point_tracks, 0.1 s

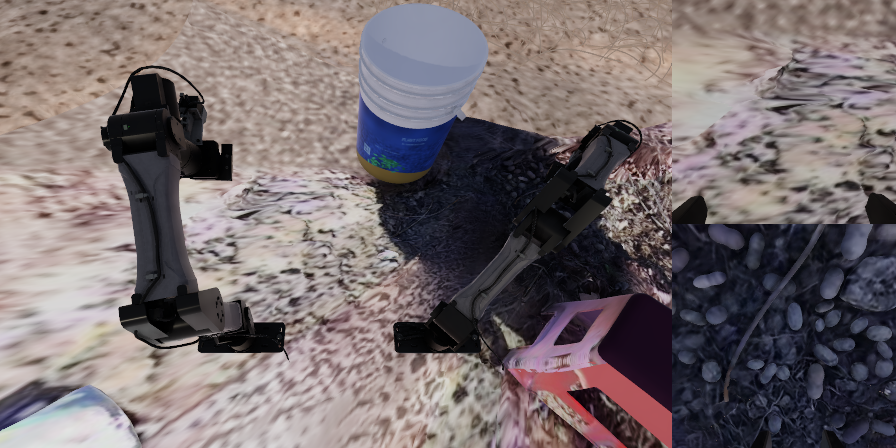R 580 -77 952, 8 34 94, 83 49 -26, 30. L -259 -111 711, 0 2 100, 100 -1 0, 92. Camera 859, 1 -47 -88
0: (578.2, 173.5, 0.839)
1: (544.1, 190.6, 0.958)
2: (562.8, 199.4, 0.945)
10: (179.4, 155.3, 0.591)
11: (234.1, 167.9, 0.711)
12: (178.0, 168.4, 0.711)

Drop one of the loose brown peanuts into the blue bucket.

0: (577.6, 178.7, 0.861)
1: (544.9, 196.0, 0.979)
2: (563.0, 204.8, 0.965)
